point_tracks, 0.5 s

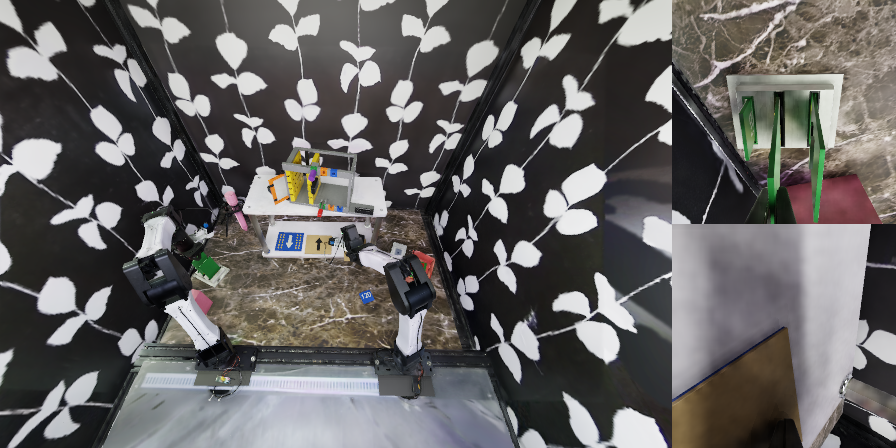R 90 81 1014, 11 -13 99, 15 -98 -14, 0. L -555 134 890, -1 62 78, 91 34 -25, 3. Camera 908, 2 -64 -77
0: (355.2, 248.0, 0.895)
1: (355.3, 244.0, 1.015)
2: (356.0, 239.7, 1.012)
10: (181.4, 240.6, 0.795)
11: (199.5, 258.5, 0.887)
12: (195.3, 256.4, 0.892)

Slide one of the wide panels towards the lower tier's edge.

0: (355.3, 245.6, 0.884)
1: (355.5, 242.3, 1.003)
2: (356.2, 238.0, 1.001)
10: (181.2, 240.5, 0.794)
11: (199.1, 258.2, 0.886)
12: (195.4, 256.4, 0.891)
